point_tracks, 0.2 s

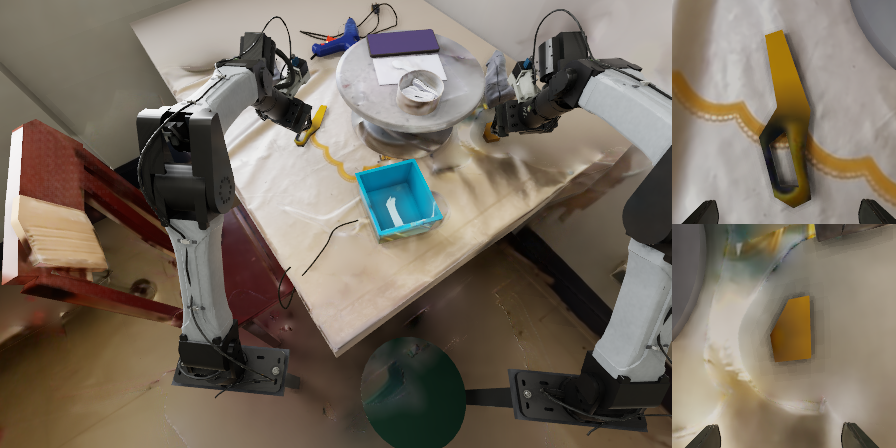R 398 -222 746, 0 1 100, 100 -10 1, 66. L -100 -259 797, 32 -1 95, 85 45 -28, 76. Camera 658, -4 -47 -88
0: (542.0, 108.3, 0.626)
1: (490.2, 129.4, 0.746)
2: (527.1, 125.8, 0.746)
10: (270.6, 101.8, 0.683)
11: (311.7, 125.9, 0.783)
12: (279.9, 112.0, 0.811)

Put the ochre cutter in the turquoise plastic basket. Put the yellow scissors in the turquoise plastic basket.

0: (542.5, 106.7, 0.631)
1: (490.1, 126.8, 0.750)
2: (526.7, 122.9, 0.752)
10: (270.6, 101.8, 0.683)
11: (311.6, 125.8, 0.783)
12: (280.0, 112.0, 0.810)
